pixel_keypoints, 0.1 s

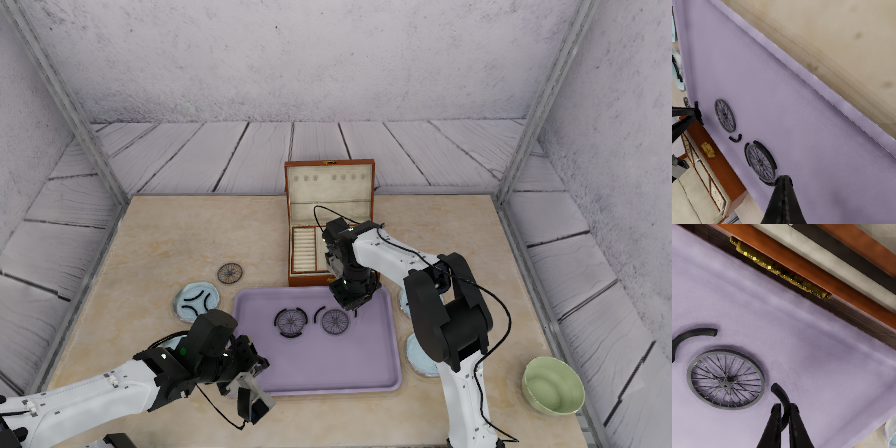R 42 192 932, -1 66 75, 85 -38 35, 7. L -149 288 817, 55 25 80, -66 72 23, 0. Camera 869, 1 -66 -75

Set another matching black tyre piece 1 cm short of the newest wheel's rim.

R518582507513627507520621504 L383711500
